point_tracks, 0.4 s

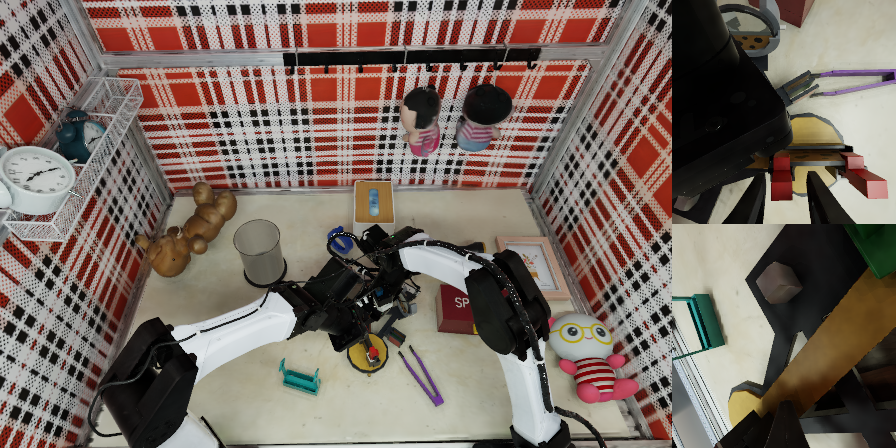R 58 227 902, -43 80 43, 50 -18 85, 0. L 51 224 833, 51 41 76, 35 71 -61, 27. Camera 898, -1 -64 -77
0: (386.5, 284.5, 0.851)
1: (359.3, 324.5, 0.893)
2: (363.2, 321.1, 0.910)
10: (330.7, 317.0, 0.742)
11: (364.4, 339.7, 0.819)
12: (355.6, 320.3, 0.848)

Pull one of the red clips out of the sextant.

0: (386.4, 287.6, 0.861)
1: (360.5, 327.1, 0.905)
2: (364.5, 323.5, 0.922)
10: (330.3, 316.5, 0.741)
11: (363.9, 338.4, 0.819)
12: (355.1, 319.0, 0.847)
